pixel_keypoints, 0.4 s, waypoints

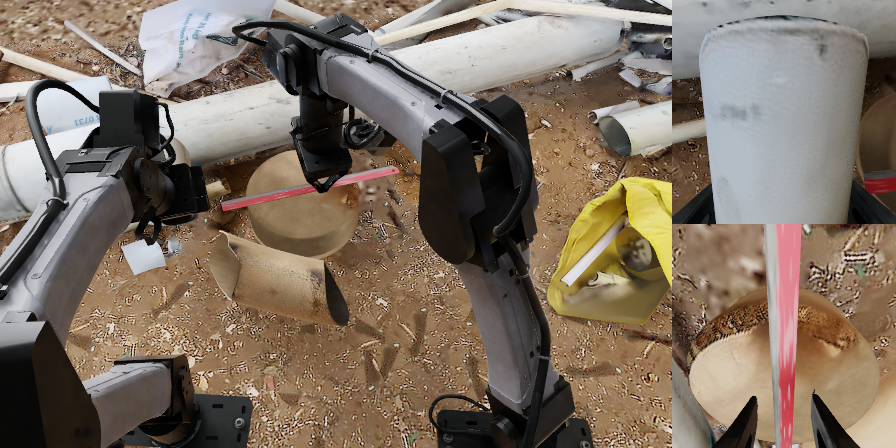R -26 -74 759, -4 50 86, 28 83 -47, 36. L -247 -35 717, -13 4 99, 97 -20 13, 82. Camera 699, 0 -54 -84

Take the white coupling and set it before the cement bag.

R499342472481386479496437488 L308446499368450495304470506
